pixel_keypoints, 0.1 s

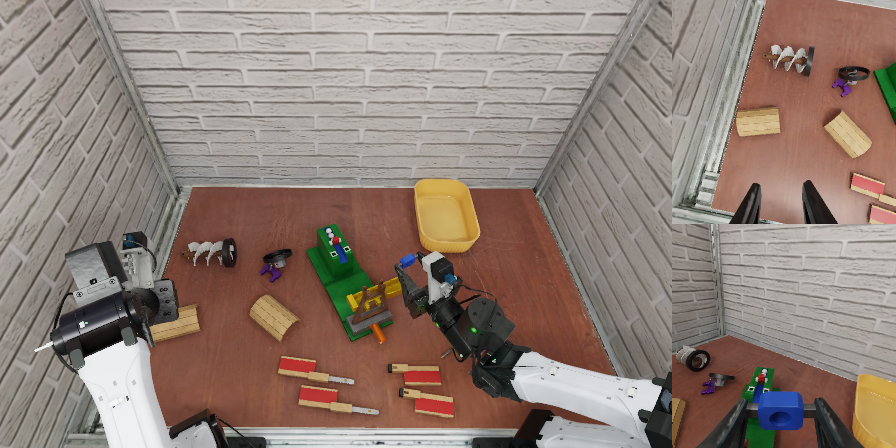R 146 79 763, -48 -71 51, 88 -42 23, 50. L -313 130 692, -13 3 99, 98 -15 13, 28. Camera 901, 0 -63 -77

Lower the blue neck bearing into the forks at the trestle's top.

R616645472568565448597546448 L299627500337605500313612501
